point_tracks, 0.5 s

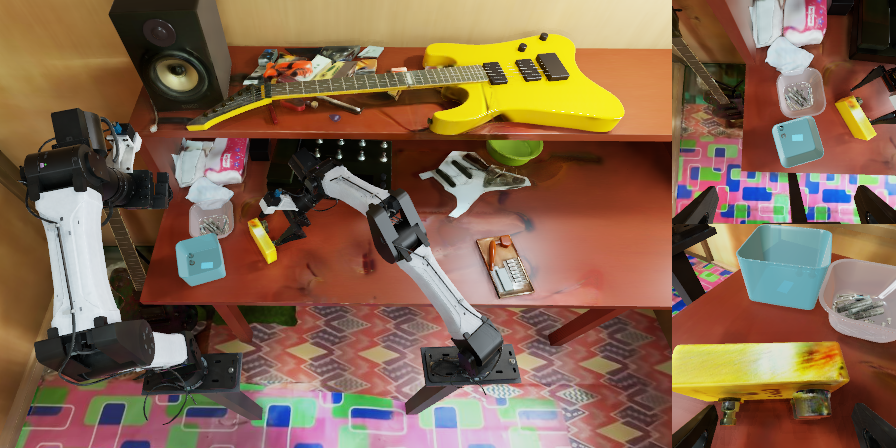R -169 11 1063, -76 62 20, -50 -75 44, 94. L -370 -55 782, -1 6 100, 100 -2 1, 95. Camera 958, 0 -51 -86
0: (305.6, 199.0, 1.039)
1: (281.2, 244.8, 1.039)
2: (262.5, 212.0, 1.088)
10: (109.6, 185.7, 0.663)
11: (173.6, 194.9, 0.783)
12: (113.9, 195.9, 0.782)

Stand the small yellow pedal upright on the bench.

0: (305.2, 201.9, 1.044)
1: (281.6, 248.1, 1.041)
2: (262.3, 215.8, 1.093)
10: (109.6, 185.7, 0.662)
11: (173.6, 194.9, 0.783)
12: (113.9, 195.9, 0.782)
